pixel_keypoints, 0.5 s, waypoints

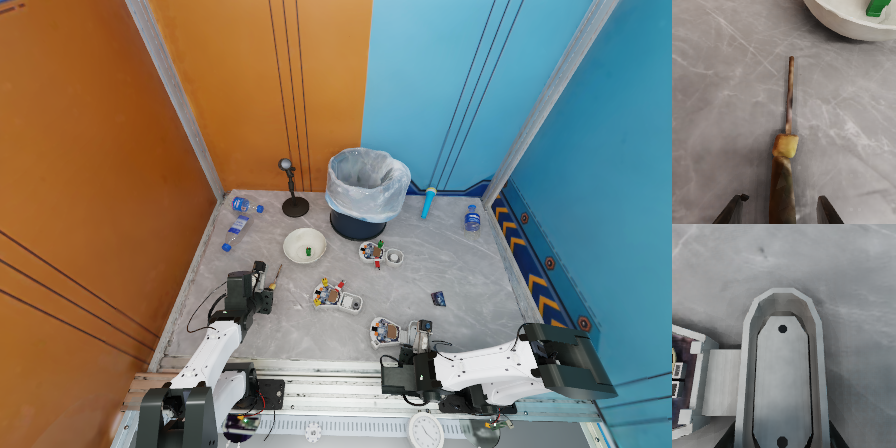R 227 364 801, 14 1 99, 97 18 -14, 42. L -225 215 873, 10 -5 99, 99 13 -9, 42. Camera 865, 1 -64 -77

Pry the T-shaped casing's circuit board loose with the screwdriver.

R586722507577688502584691508 L417622535443606530421600531
